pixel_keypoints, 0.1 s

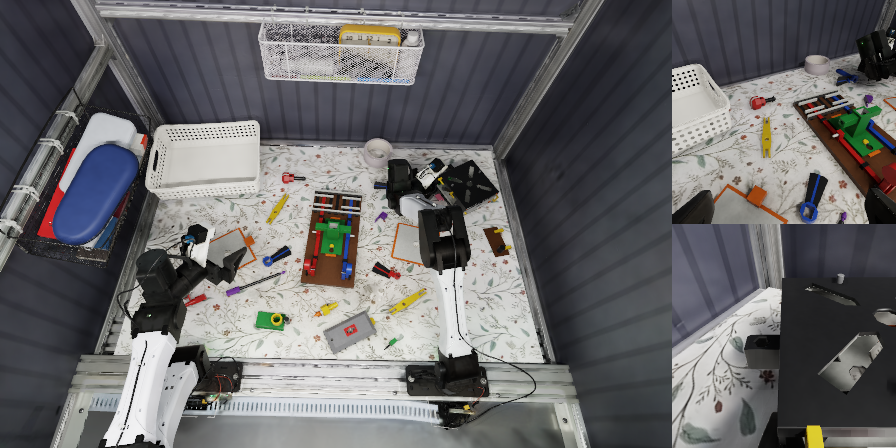R 325 -139 1159, 83 -29 48, 48 80 -36, 3. L -261 45 861, 50 -58 65, 85 45 -26, 92. Camera 981, 2 -48 -88

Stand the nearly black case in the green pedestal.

R579452438603433447606437449 L368568449418524471378505461
